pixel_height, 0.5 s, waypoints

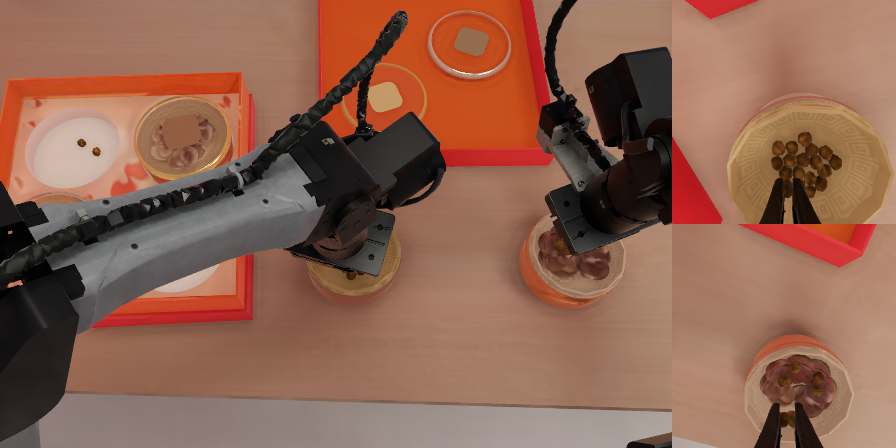R 253 632 269, -4 98 18, 93 -3 36, 12. L 5 668 256, 3 98 18, 96 2 -29, 9. Camera 725, 0 92 39, 100 0 0

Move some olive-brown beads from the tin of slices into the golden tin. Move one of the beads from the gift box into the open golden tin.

R519225101498502500488 L321226099501494499517
